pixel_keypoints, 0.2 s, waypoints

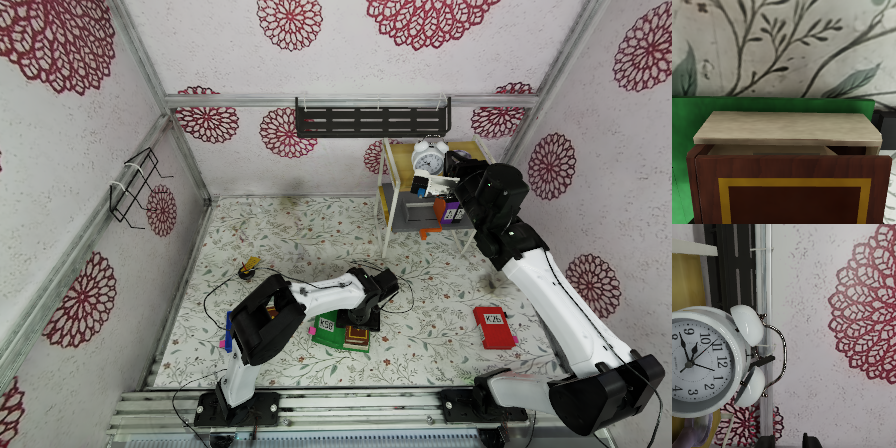R 260 -148 678, -14 -76 64, -1 -65 -76, 17. L 62 293 855, 1 63 78, 99 7 -8, 66. Camera 880, 0 -64 -77

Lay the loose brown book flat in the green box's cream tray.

R636457501611415504615391496 L522638510533656520508653517
